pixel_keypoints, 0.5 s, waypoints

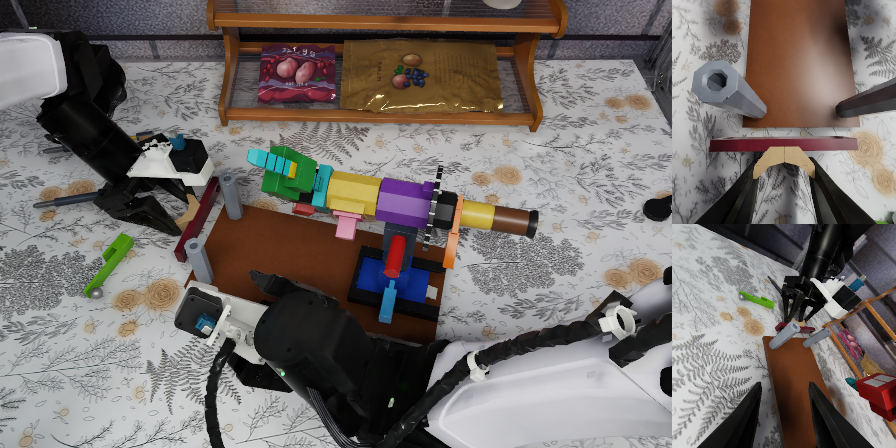R -91 81 565, -58 -33 75, 46 -89 -3, 50. L -204 -15 700, 53 61 59, -25 78 -58, 51. Camera 590, 1 -59 -81

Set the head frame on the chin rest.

R476702500400655500428574500 L217296339303430366310405343
